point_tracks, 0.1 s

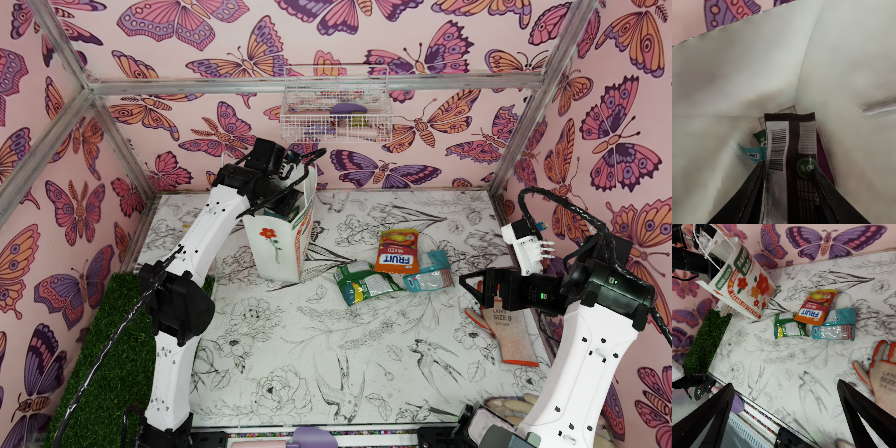R 270 101 667, -53 -7 85, 85 1 53, 94. L -129 -57 926, 20 10 98, 88 42 -22, 40. Camera 898, 0 -63 -78
0: (549.1, 293.6, 0.565)
1: (461.8, 280.9, 0.637)
2: (501.1, 276.8, 0.697)
10: (267.7, 193.2, 0.809)
11: (295.7, 206.4, 0.919)
12: (275.7, 196.9, 0.933)

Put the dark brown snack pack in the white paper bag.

0: (549.1, 293.6, 0.565)
1: (461.7, 280.9, 0.637)
2: (501.0, 276.7, 0.697)
10: (267.0, 193.7, 0.820)
11: (295.4, 208.6, 0.928)
12: (278.0, 199.1, 0.943)
